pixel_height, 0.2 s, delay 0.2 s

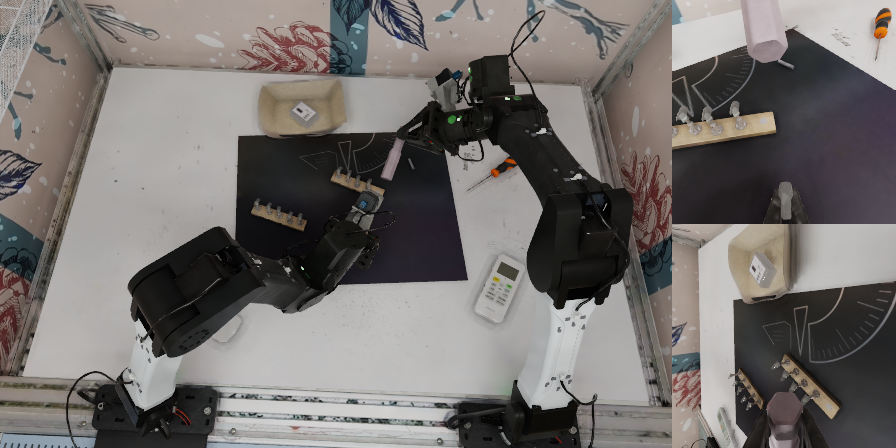R 146 759 531, -73 63 26, 67 74 6, 19. L 78 850 393, 47 46 75, 84 1 -54, 5. Camera 891, 2 91 42, 100 -2 0

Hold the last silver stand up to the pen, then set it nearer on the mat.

R429192086433533451487 L369224023503501496497
